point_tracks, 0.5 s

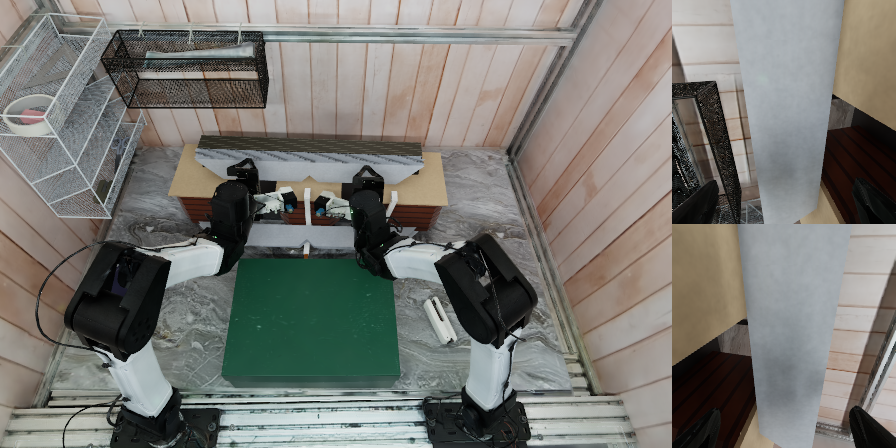R 70 -89 951, 3 -68 73, 0 -73 -68, 90. L -198 -104 948, 3 -68 74, -4 74 68, 89. Camera 898, 1 -56 -83
0: (367.4, 220.6, 0.864)
1: (364.8, 203.9, 0.989)
2: (367.3, 166.6, 0.914)
10: (240.5, 213.1, 0.859)
11: (253.4, 197.7, 0.985)
12: (248.5, 159.7, 0.911)

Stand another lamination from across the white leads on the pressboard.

0: (367.8, 212.1, 0.799)
1: (364.7, 221.9, 0.926)
2: (366.8, 181.0, 0.905)
10: (232.9, 205.8, 0.802)
11: (246.9, 217.3, 0.929)
12: (247.2, 176.5, 0.910)
